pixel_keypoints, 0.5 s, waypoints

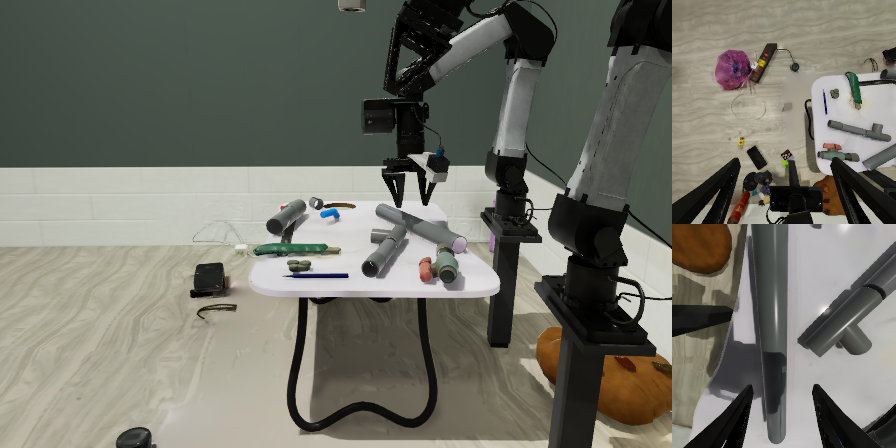R 160 -48 1129, 4 99 13, -91 9 -40, 63. L 69 -168 638, -47 84 25, 7 -25 97, 95. Camera 319, 0 -97 -26

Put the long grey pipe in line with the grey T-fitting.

R578380501596464498565469500 L610149500
